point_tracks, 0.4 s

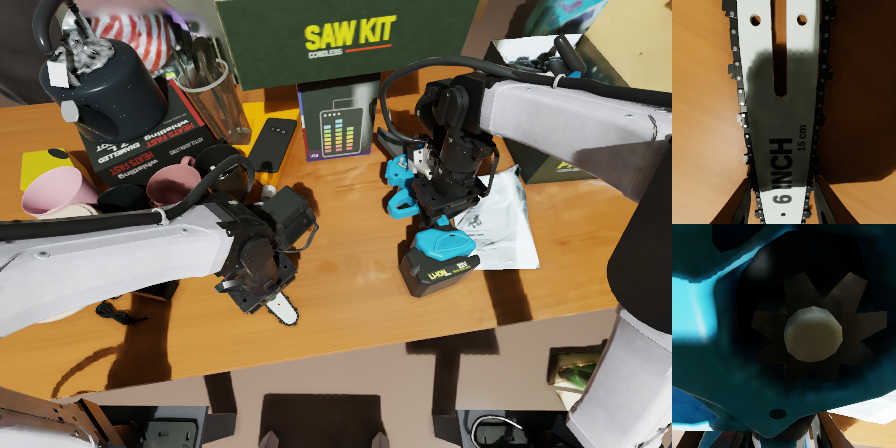R 183 -11 568, 4 57 82, 93 -31 18, 41. L -121 119 556, -5 44 90, 73 -60 34, 42. Camera 556, -1 -49 -87
0: (455.3, 171.1, 0.470)
1: (422.1, 223.4, 0.563)
2: (451.5, 213.1, 0.573)
10: (255.6, 270.1, 0.449)
11: (281.3, 279.4, 0.567)
12: (253.3, 302.9, 0.546)

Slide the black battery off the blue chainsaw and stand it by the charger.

0: (470.0, 150.8, 0.425)
1: (441.5, 206.3, 0.523)
2: (451.9, 202.6, 0.526)
10: (250.7, 260.5, 0.419)
11: (268.7, 280.9, 0.530)
12: (259.1, 288.7, 0.523)
